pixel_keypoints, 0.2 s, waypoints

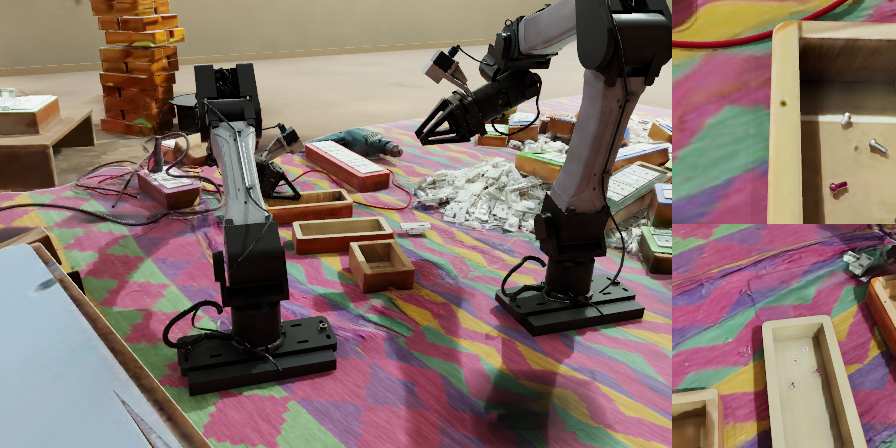R 151 -150 1030, -88 46 14, -5 -37 93, 40. L -87 -61 1260, 78 45 43, 26 38 -89, 11. Camera 462, 0 -92 -38

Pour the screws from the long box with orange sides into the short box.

R652317500592375502585363498 L412385487462431490460428483
